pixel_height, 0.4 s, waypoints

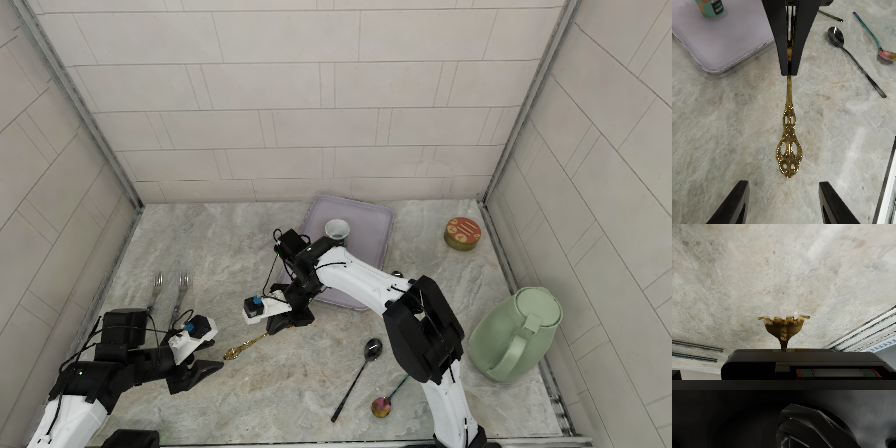R -141 766 352, -58 74 -36, 52 -1 -86, 6. L -256 748 288, 65 65 40, 52 0 -85, 48. Camera 889, 0 76 65, 100 0 0

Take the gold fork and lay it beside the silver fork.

R273329123500500500494 L217355133500500500501
